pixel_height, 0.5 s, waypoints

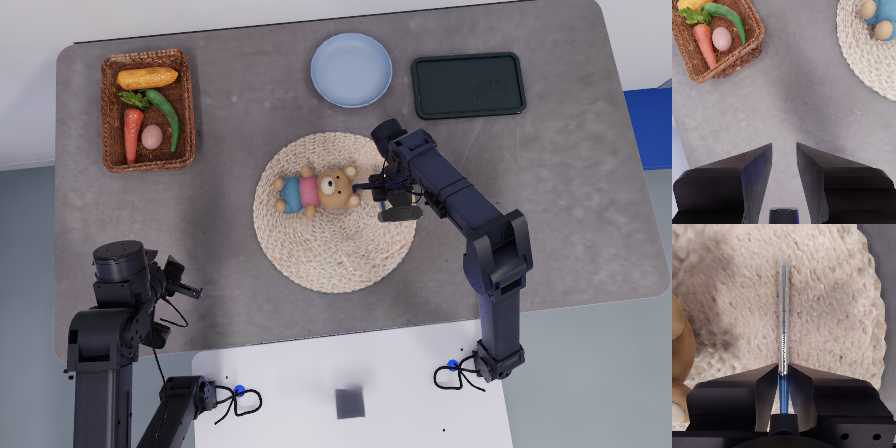R 113 994 265, -16 98 -11, 97 17 15, 7. L -300 786 98, -11 86 49, 89 30 -34, 18. Camera 1012, 1 98 20, 100 -1 0

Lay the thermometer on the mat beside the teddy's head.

R382198016498500499493 L162257225500500500501
